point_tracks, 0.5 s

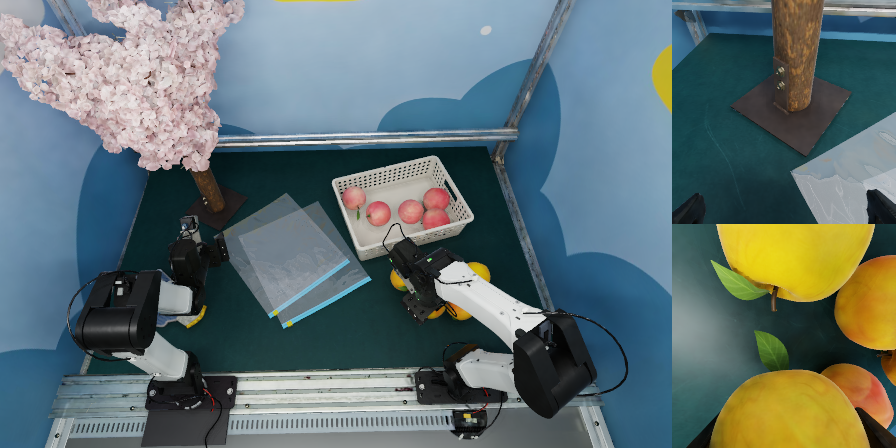R 226 190 941, 24 39 89, 77 -63 7, 71. L -357 41 1056, -13 -54 83, 99 -12 8, 91. Camera 966, -2 -56 -83
0: (428.6, 291.2, 0.834)
1: (415.9, 315.5, 0.938)
2: (444.4, 291.0, 0.944)
10: (195.9, 267.1, 0.956)
11: (224.1, 236.5, 1.061)
12: (182.0, 241.7, 1.052)

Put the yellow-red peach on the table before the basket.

0: (423.5, 297.3, 0.874)
1: (407.6, 318.5, 0.983)
2: (441.4, 289.7, 0.986)
10: (195.9, 267.0, 0.956)
11: (224.1, 236.4, 1.061)
12: (182.0, 241.6, 1.052)
